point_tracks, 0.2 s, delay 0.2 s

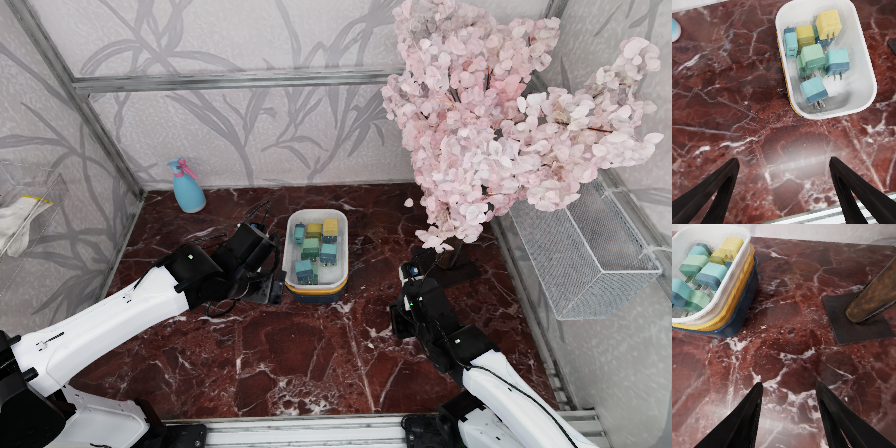R 156 182 806, -13 -9 99, 98 -18 11, 57. L -164 124 768, 10 16 98, 98 14 -12, 92. Camera 873, -2 -63 -78
0: (426.0, 325.7, 0.688)
1: (389.3, 309.2, 0.802)
2: (422.5, 302.2, 0.810)
10: (238.1, 282.5, 0.650)
11: (284.3, 286.7, 0.761)
12: (233.7, 278.2, 0.774)

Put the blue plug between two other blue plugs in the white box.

0: (426.0, 325.7, 0.688)
1: (389.4, 309.1, 0.802)
2: (422.4, 302.2, 0.810)
10: (236.8, 282.9, 0.651)
11: (284.2, 287.5, 0.761)
12: (233.8, 279.1, 0.777)
